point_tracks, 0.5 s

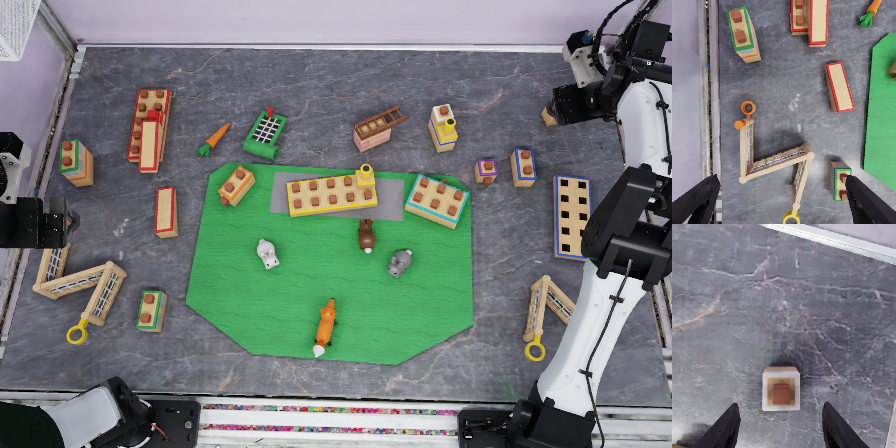R 428 -222 951, -10 -12 99, 97 -23 7, 58. L -424 -4 731, 4 -3 100, 100 1 -4, 92. Camera 863, -2 -38 -93
0: (605.3, 97.3, 0.832)
1: (545.7, 109.7, 0.948)
2: (584.8, 100.7, 0.954)
10: (-20.8, 223.3, 0.611)
11: (79.0, 221.3, 0.729)
12: (2.7, 220.5, 0.733)

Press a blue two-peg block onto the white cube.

0: (595.3, 103.9, 0.863)
1: (538.5, 115.2, 0.979)
2: (577.1, 106.4, 0.984)
10: (-20.8, 223.3, 0.611)
11: (79.1, 221.3, 0.729)
12: (2.8, 220.5, 0.733)
